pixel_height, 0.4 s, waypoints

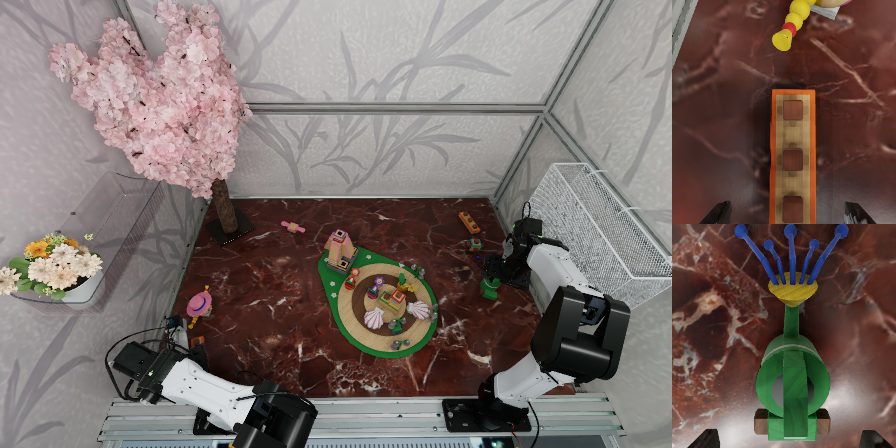R 474 794 461, 8 96 25, 93 1 -36, 72. L -362 821 244, -18 86 47, 95 2 33, 55. Camera 882, 0 77 64, 100 0 0

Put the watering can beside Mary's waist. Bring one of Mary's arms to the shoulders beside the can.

R499277095502500498501 L193360058500500498501
